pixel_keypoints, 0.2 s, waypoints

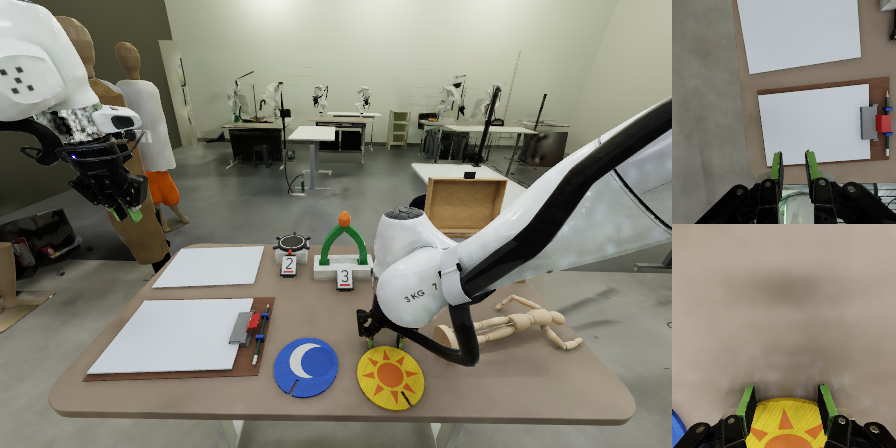R 115 283 640, -1 88 47, 100 1 0, 60. L -432 -18 563, -1 79 62, 100 1 1, 22. Camera 555, 1 -89 -46

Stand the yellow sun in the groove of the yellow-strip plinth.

R554627489534682489564682489 L263407500305487500282487500
